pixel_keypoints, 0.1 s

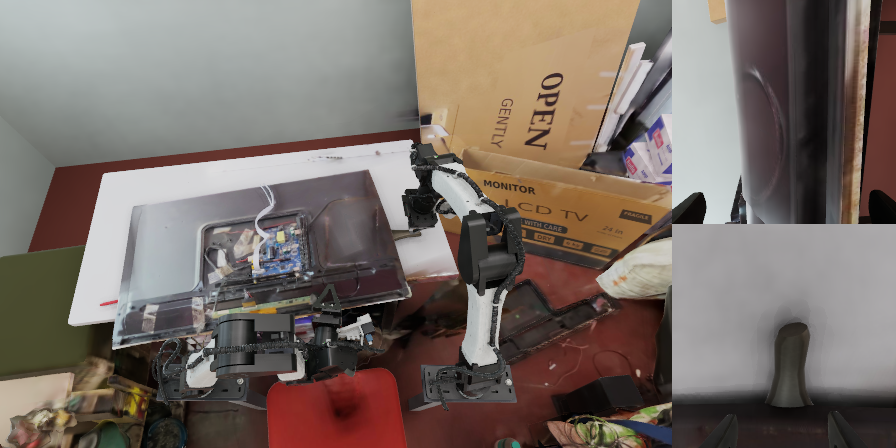R 205 -4 1051, -13 49 86, 13 87 -48, 53. L -12 186 973, 11 -80 59, 3 60 80, 94. Camera 985, -2 -48 -88

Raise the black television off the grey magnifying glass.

R589462501572484498577514502 L489679499496624499494594499
